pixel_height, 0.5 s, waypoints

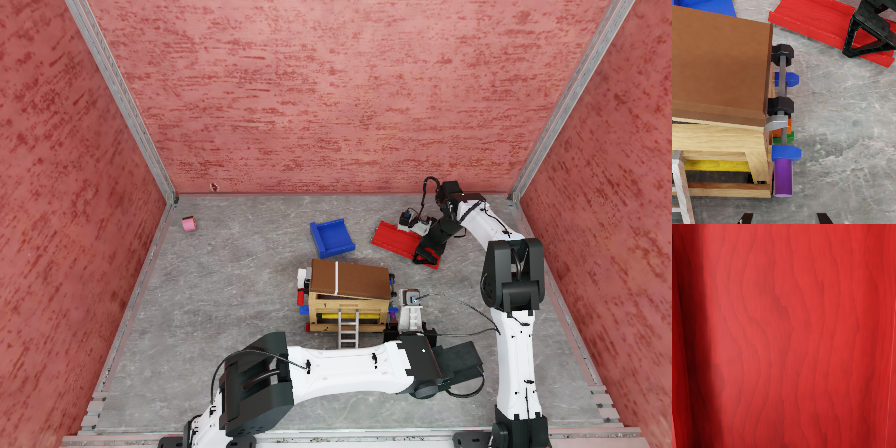R 260 861 616, -32 94 14, 40 0 92, 93. L 147 727 325, -2 57 82, 100 -1 2, 26. Camera 885, 1 77 64, 100 -1 0

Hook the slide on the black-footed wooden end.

R421249024500500500450 L401322158500500500501
